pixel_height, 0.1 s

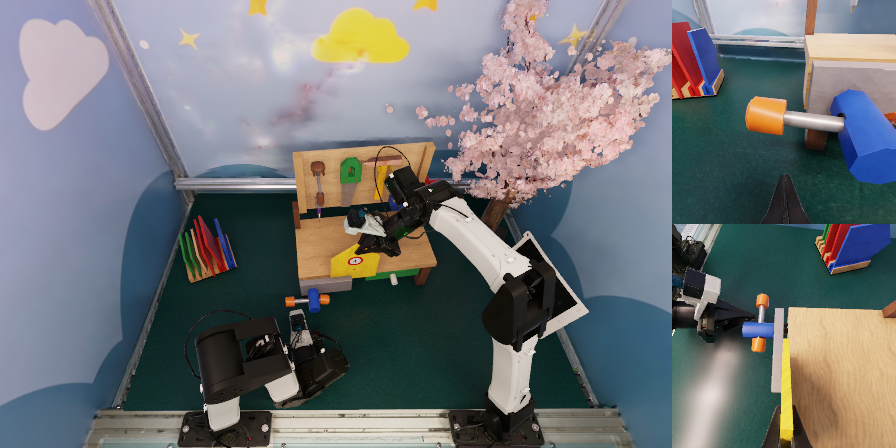R 65 660 463, -70 71 -8, -14 -2 99, 6. L -91 838 362, -23 18 96, 97 0 23, 0. Camera 897, 1 77 63, 100 -1 0

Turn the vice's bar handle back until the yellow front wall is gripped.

R356251233499502498494 L298320059
